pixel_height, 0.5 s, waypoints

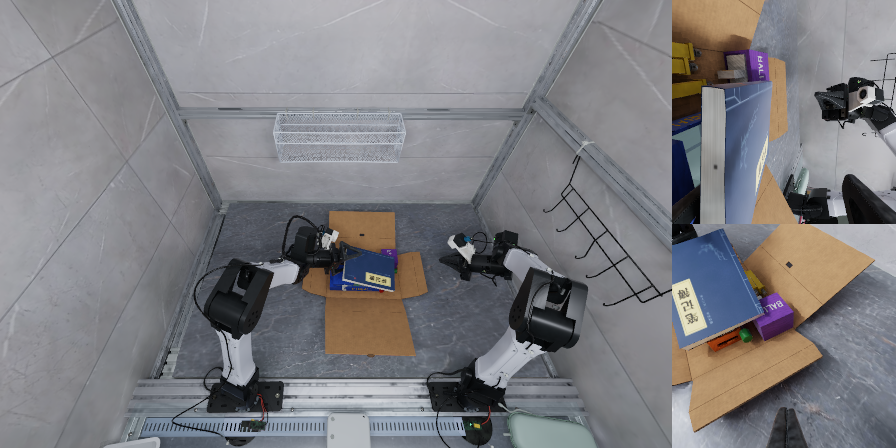R 364 775 488, -75 51 42, 51 3 86, 0. L 62 767 485, 94 29 17, 30 -95 -5, 80. Camera 889, 1 77 64, 100 -1 0

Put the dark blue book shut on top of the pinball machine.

R443260114500500500500 L338262112494498504501
